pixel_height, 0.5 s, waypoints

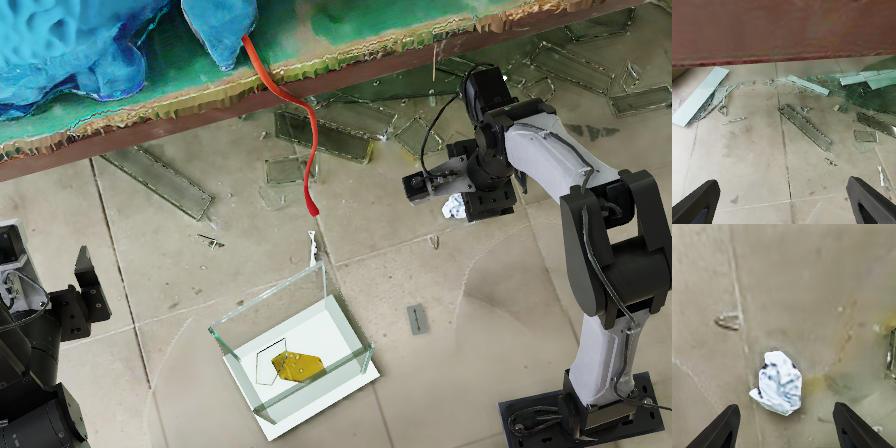R 189 1276 373, -16 99 -6, -24 3 97, 68. L -316 963 202, -15 57 81, 98 -1 20, 92. Camera 1321, 0 97 25, 100 0 0

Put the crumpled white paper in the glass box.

R465207017502499501501 L041266358
